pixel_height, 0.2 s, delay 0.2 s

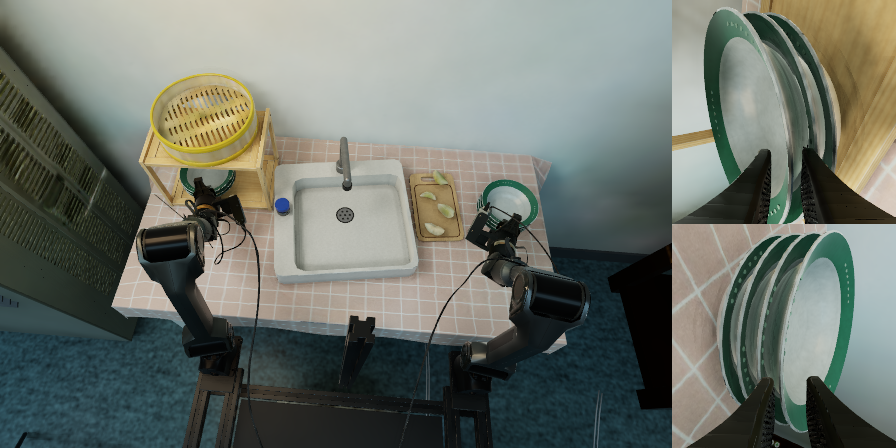R 461 924 475, 40 51 76, 23 -86 45, 17. L -343 940 587, -19 51 84, 15 86 -49, 15. Camera 1024, 1 89 46, 100 -1 0

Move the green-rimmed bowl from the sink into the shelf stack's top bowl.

R503227098499499500499 L209201094498501500499
